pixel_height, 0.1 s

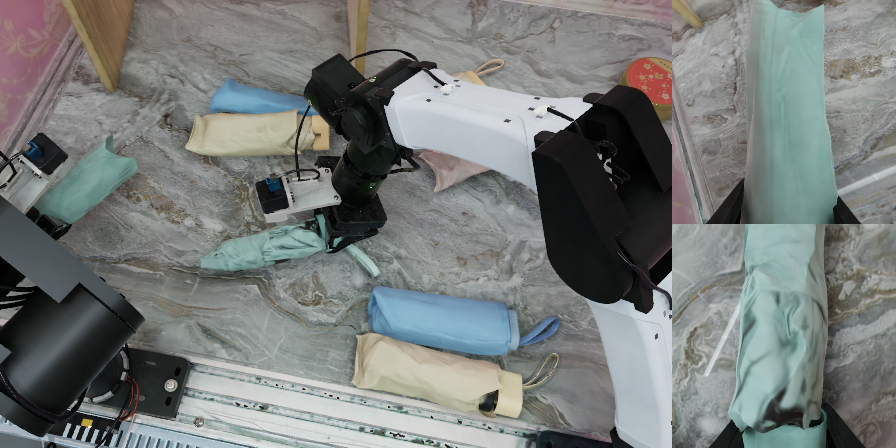R -6 680 357, -34 93 -17, -28 7 96, 49. L -350 631 350, 21 79 57, 77 23 -60, 46. Camera 706, 1 88 47, 100 -1 0

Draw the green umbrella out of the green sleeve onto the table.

R303241048504502511459 L036230055497473498456
